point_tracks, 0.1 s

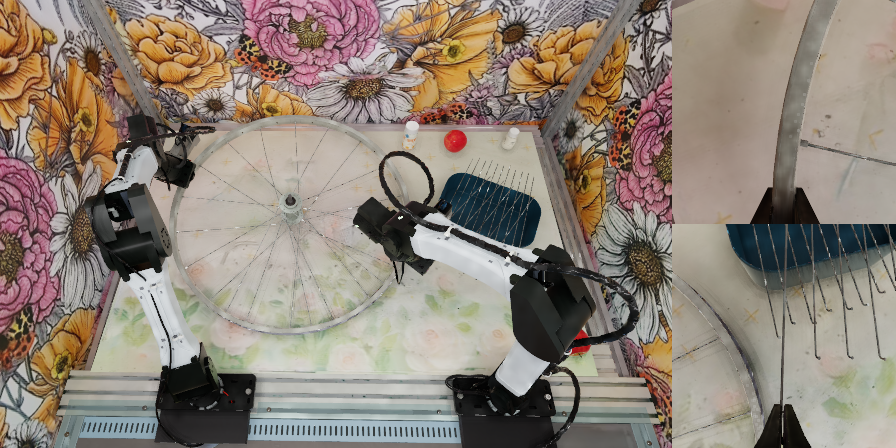R 187 55 901, 40 9 91, 73 58 -37, 3. L -387 -129 1074, 14 4 99, 93 34 -14, 13. Camera 928, -1 -51 -86
0: (408.0, 246.9, 0.791)
1: (416.5, 245.7, 0.905)
2: (424.9, 251.9, 0.896)
10: (163.7, 166.6, 0.955)
11: (194.4, 177.0, 1.072)
12: (183.5, 173.0, 1.076)

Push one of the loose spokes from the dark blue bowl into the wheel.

0: (408.4, 245.6, 0.788)
1: (418.1, 244.1, 0.901)
2: (425.4, 249.6, 0.894)
10: (163.7, 166.6, 0.955)
11: (193.7, 176.6, 1.072)
12: (184.3, 173.1, 1.076)
